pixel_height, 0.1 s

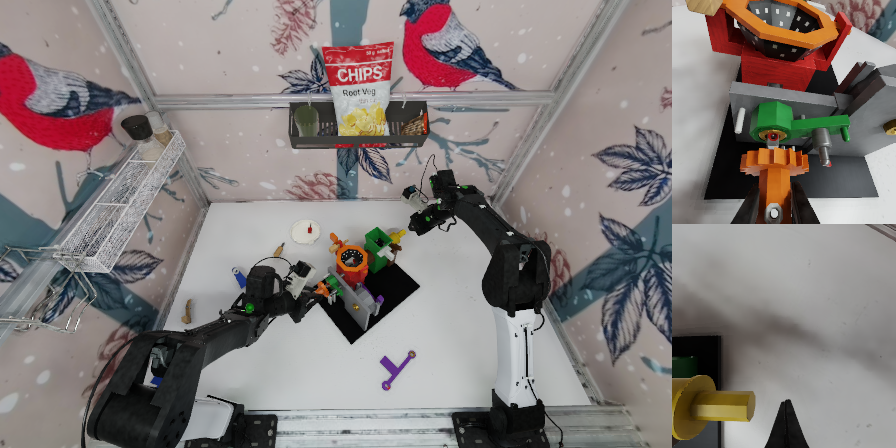R 243 709 590, -36 88 31, 80 12 59, 0. L -62 718 355, 75 49 45, 60 -21 -77, 20. Camera 798, -1 76 65, 100 1 0

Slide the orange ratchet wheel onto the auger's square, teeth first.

R412226090501500499500 L314295080514500510480
